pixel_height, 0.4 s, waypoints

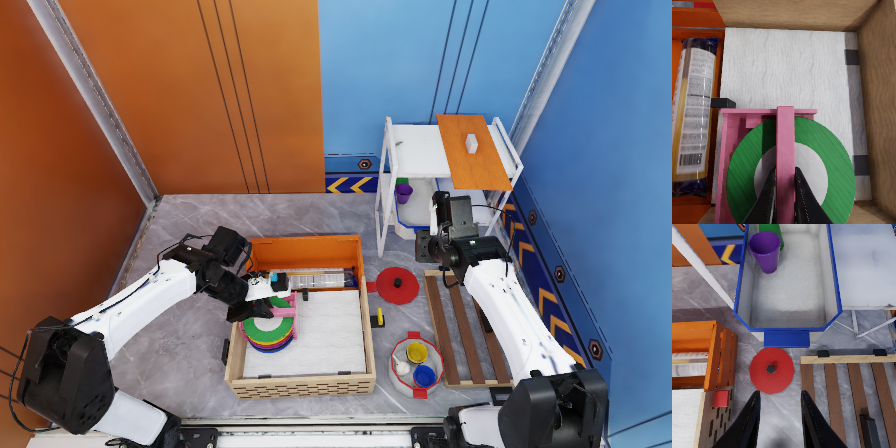R 209 657 506, -4 74 67, 100 5 0, 33. L -158 750 386, 55 83 -1, 4 -4 -100, 14. Camera 891, -1 76 65, 100 1 0

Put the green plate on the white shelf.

R407242243495496540487 L266293215500497497486
